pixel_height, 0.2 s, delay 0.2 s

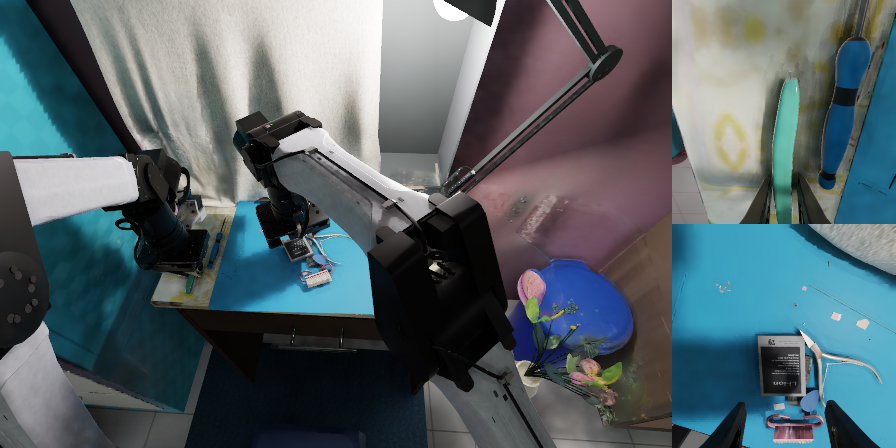R -86 505 352, -6 99 16, 92 -1 40, 59. L -282 557 313, 0 100 1, 100 0 -3, 21. Camera 570, -2 80 60, 100 3 0

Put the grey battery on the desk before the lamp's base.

R297243045498499498500 L193271013500500500499
